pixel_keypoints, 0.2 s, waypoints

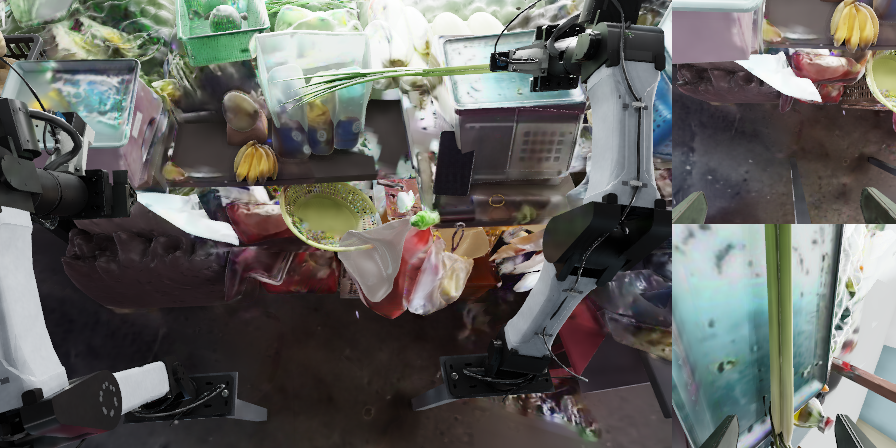R 373 -302 736, 0 -33 94, -6 -94 -33, 58. L -368 -40 624, -4 -1 100, 100 -6 4, 92. Camera 751, -1 -47 -88

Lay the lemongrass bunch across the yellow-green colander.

R726253542690287533694232540
